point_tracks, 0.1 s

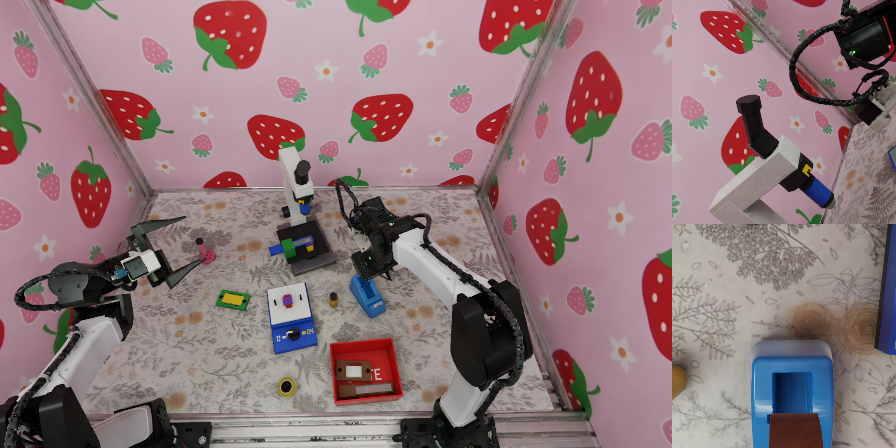R 79 111 891, -15 38 91, 88 -36 30, 18. L -280 32 682, 89 -41 18, 38 91 18, 84. Camera 884, -1 -64 -77
0: (380.4, 254.0, 0.781)
1: (361.0, 271.6, 0.885)
2: (374.0, 265.6, 0.896)
10: (126.6, 268.0, 0.661)
11: (201.5, 264.8, 0.692)
12: (176.6, 215.8, 0.673)

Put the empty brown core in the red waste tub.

0: (381.7, 254.0, 0.773)
1: (365.0, 272.0, 0.878)
2: (373.5, 268.0, 0.885)
10: (126.6, 268.1, 0.661)
11: (201.6, 264.9, 0.692)
12: (176.6, 215.8, 0.673)
